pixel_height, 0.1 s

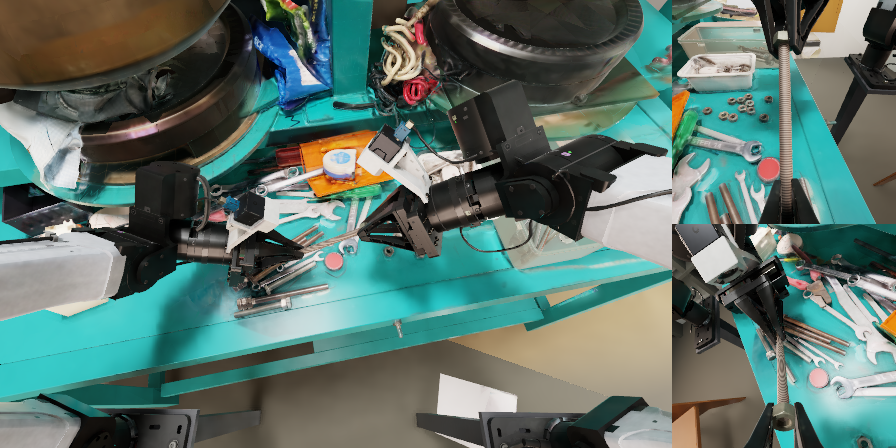R 42 392 202, -81 59 0, 29 41 86, 16. L -63 453 197, 94 33 3, 5 -4 -100, 9. Camera 551, 0 88 47, 100 0 0

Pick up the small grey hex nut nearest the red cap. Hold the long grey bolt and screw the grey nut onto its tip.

R368232160443540500484 L296252099502502499491
